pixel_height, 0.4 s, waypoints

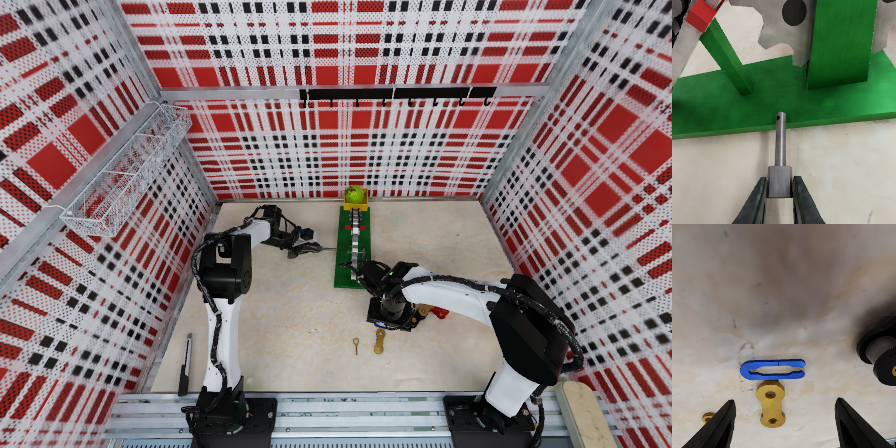R 140 763 263, 4 100 -3, 97 -4 -25, 70. L -79 759 524, 87 48 7, -6 25 -97, 18. Camera 806, -1 77 64, 100 1 0

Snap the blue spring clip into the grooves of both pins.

R385320046502499504501 L316248047500500500485
